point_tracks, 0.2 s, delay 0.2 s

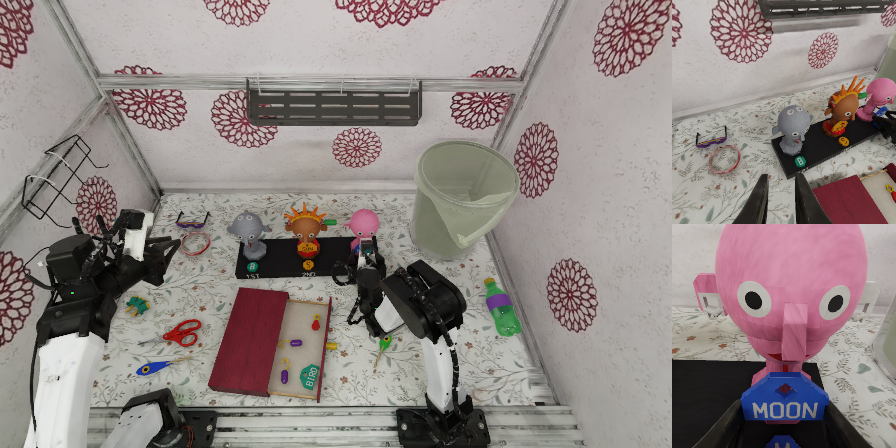R 83 85 985, -2 -65 76, 100 -5 -1, 55. L -351 41 718, 36 -45 82, 92 30 -25, 18. Camera 887, 1 -64 -77
0: (368.3, 285.7, 0.894)
1: (351.6, 253.7, 0.985)
2: (377.3, 252.5, 0.984)
10: (120.6, 275.6, 0.620)
11: (177.8, 246.0, 0.713)
12: (163.4, 240.4, 0.723)

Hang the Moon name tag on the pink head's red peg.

0: (367.3, 283.6, 0.899)
1: (352.8, 252.4, 0.992)
2: (374.5, 251.9, 0.992)
10: (120.6, 275.6, 0.620)
11: (177.8, 246.0, 0.713)
12: (163.3, 240.4, 0.723)
